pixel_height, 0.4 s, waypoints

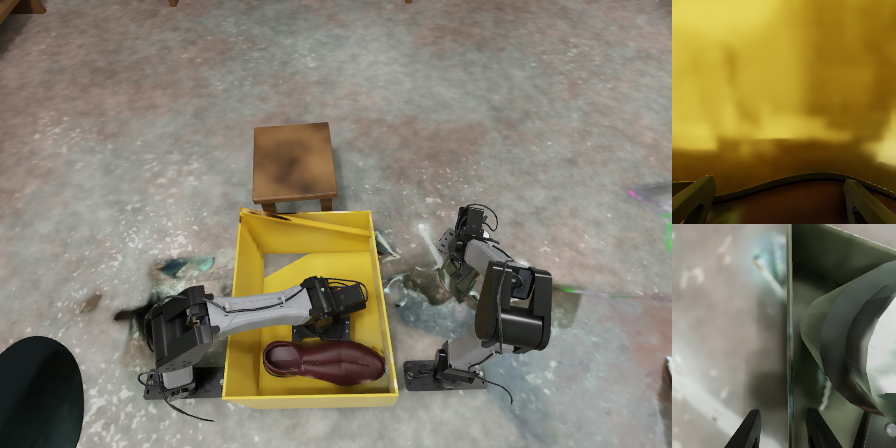R 351 908 438, 18 89 43, 80 12 -59, 32. L -35 886 185, 1 100 -7, 100 -1 -1, 92. Camera 945, 0 87 50, 100 0 0

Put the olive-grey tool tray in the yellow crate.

R453251029498499501499 L317339066492502503501
